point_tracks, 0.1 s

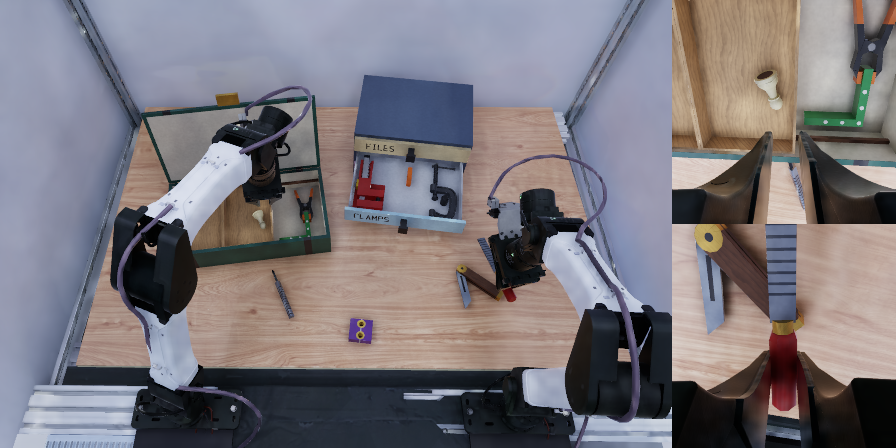R 339 117 980, -7 26 96, 98 -17 12, 18. L -150 -54 1015, -11 11 99, 99 -12 13, 19. Camera 974, -1 -52 -85
0: (532.2, 272.2, 0.865)
1: (496.1, 284.0, 0.978)
2: (513.8, 280.6, 0.983)
10: (261.9, 187.3, 0.896)
11: (273.4, 196.9, 1.017)
12: (254.6, 199.0, 1.012)

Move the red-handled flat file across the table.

0: (502.4, 297.6, 0.834)
1: (477.4, 305.9, 0.949)
2: (489.1, 305.8, 0.949)
10: (296.1, 188.5, 0.923)
11: (312.5, 200.4, 1.041)
12: (292.3, 203.7, 1.041)
